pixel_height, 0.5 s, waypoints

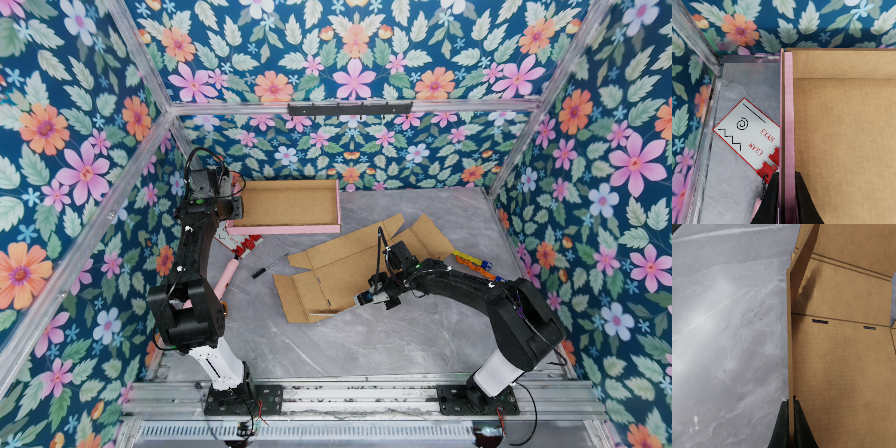R 77 840 355, -66 75 -5, -39 -28 88, 4. L -327 685 594, -1 73 68, 100 0 2, 10. Camera 910, -1 79 61, 100 2 0

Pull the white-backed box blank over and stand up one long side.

R376320072483484493496 L244191216502502501490
